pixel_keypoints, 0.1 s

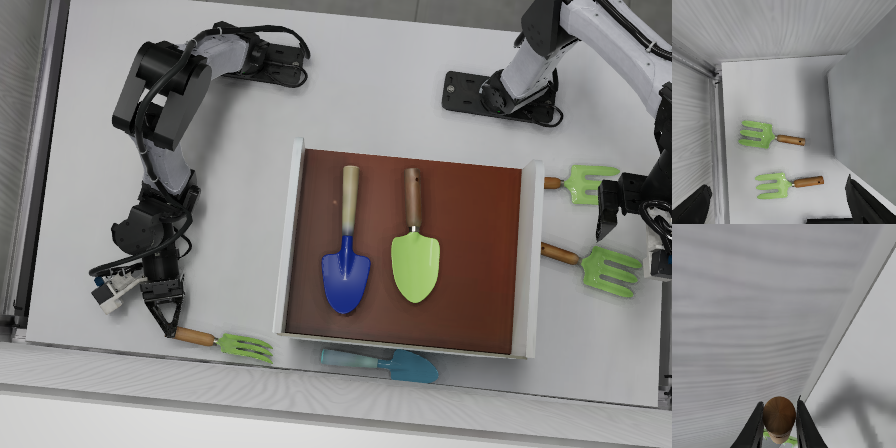R -276 174 1294, 11 99 12, -14 -10 99, 22. L 408 18 1056, -8 60 79, -99 -16 2, 92. Camera 1367, 0 -16 -99

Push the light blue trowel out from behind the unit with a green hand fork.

R320570508337676505338673489 L836435500758510500839529500
